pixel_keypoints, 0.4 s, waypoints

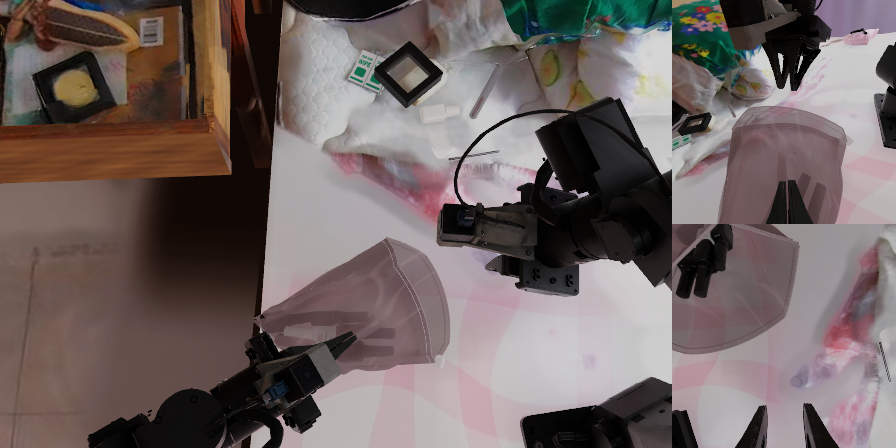R 173 32 685, -37 20 91, 9 -96 25, 27. L 9 121 659, 84 -46 30, 51 85 -11, 3. Camera 815, 0 -29 -96

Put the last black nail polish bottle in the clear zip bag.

R766472475678541478678471477 L406767500513686500504662499
